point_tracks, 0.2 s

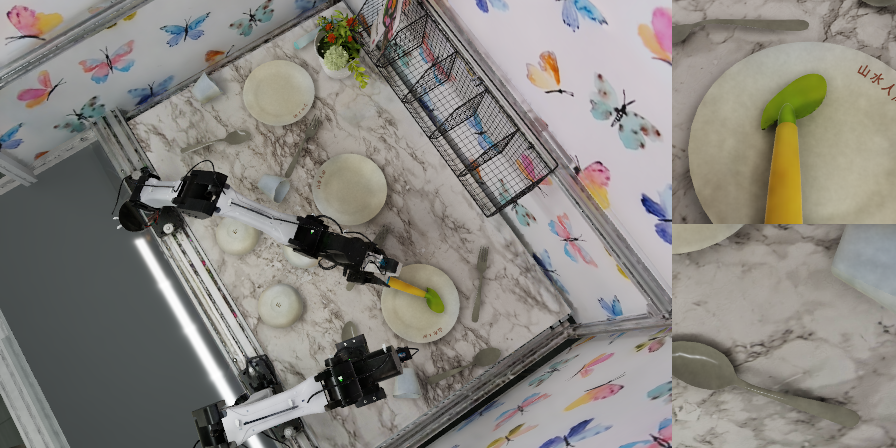R 66 318 1213, 23 14 96, 34 92 -22, 93. L 128 123 1328, 80 39 47, -31 92 -22, 43. Camera 1445, 0 -23 -97
0: (355.2, 373.9, 1.098)
1: (356.9, 342.9, 1.225)
2: (374.8, 392.3, 1.201)
10: (349.7, 256.9, 1.272)
11: (384.7, 286.8, 1.321)
12: (392.2, 262.5, 1.335)

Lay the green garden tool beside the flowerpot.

10: (345.6, 258.7, 1.282)
11: (379.1, 288.6, 1.334)
12: (387.0, 264.2, 1.348)
